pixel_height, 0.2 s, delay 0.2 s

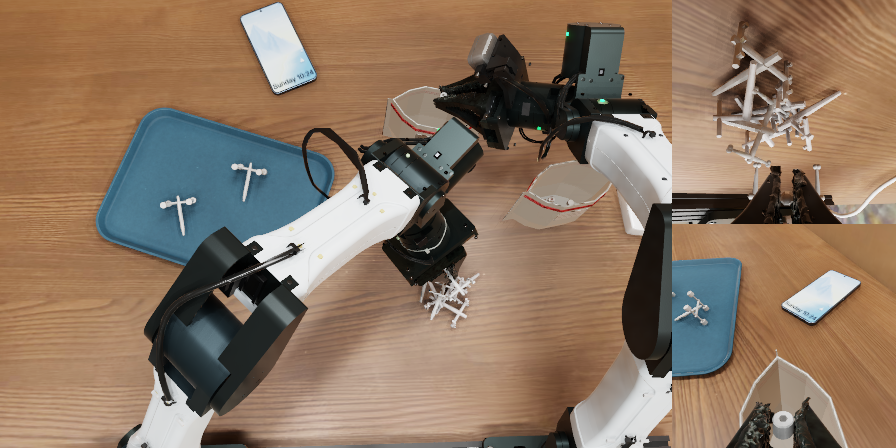R 147 747 428, -84 42 36, 40 2 92, 8. L 147 820 213, 42 87 -25, 79 -22 57, 4. Camera 900, 0 95 32, 100 0 0

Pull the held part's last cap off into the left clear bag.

R447095149500500500492 L444274069502501503496
